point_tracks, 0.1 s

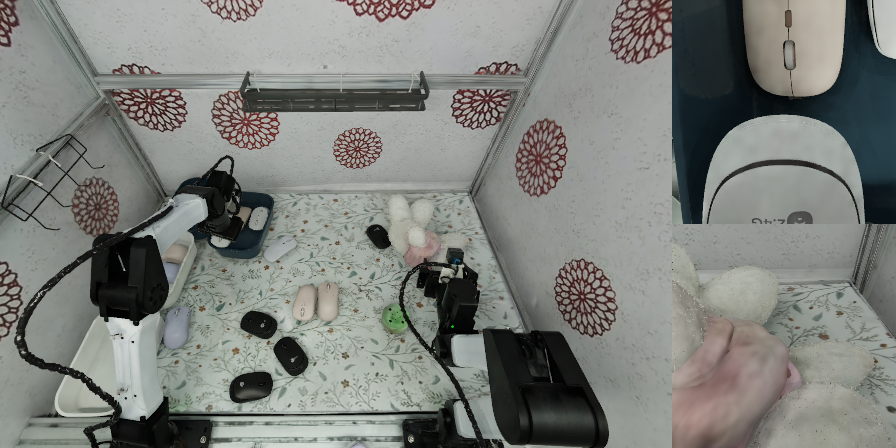R 281 107 787, 18 -58 80, 98 8 -16, 91. L -338 25 912, -20 33 92, 95 31 9, 59. Camera 796, 0 -64 -77
0: (449.5, 301.1, 0.692)
1: (421.9, 262.9, 0.796)
2: (466.2, 267.3, 0.779)
10: (217.7, 218.5, 0.801)
11: (237.0, 236.3, 0.916)
12: (211.2, 228.4, 0.908)

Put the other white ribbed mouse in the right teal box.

0: (449.5, 301.0, 0.692)
1: (422.0, 262.7, 0.796)
2: (466.2, 267.3, 0.778)
10: (218.8, 222.3, 0.817)
11: (236.3, 237.4, 0.932)
12: (215.2, 231.2, 0.926)
